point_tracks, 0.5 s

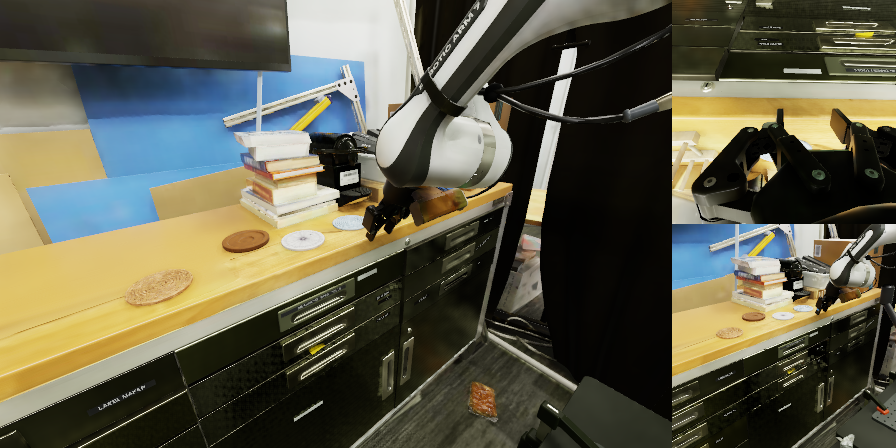R 102 20 620, -25 69 68, -80 25 -54, 56. Camera 626, -4 -92 -38
0: (401.2, 193.1, 0.538)
1: (391.2, 228.4, 0.640)
2: (367.8, 237.2, 0.600)

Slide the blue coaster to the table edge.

0: (382.9, 168.2, 0.578)
1: (380.1, 207.3, 0.677)
2: (355.5, 214.7, 0.635)
